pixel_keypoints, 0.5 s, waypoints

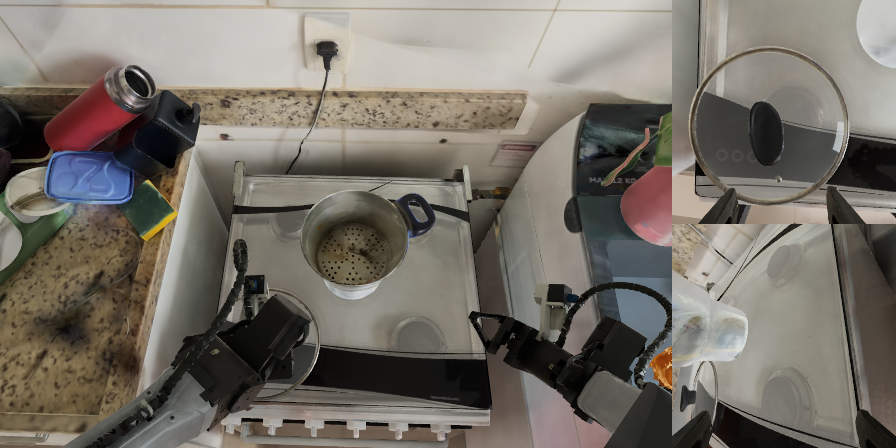R 262 170 769, -51 -33 80, 71 36 60, 93. L -113 194 728, -1 8 100, 100 -5 1, 59. Camera 779, -1 -48 -88

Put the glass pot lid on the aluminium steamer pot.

R716712500636638500670661500 L415699547450666542401679537
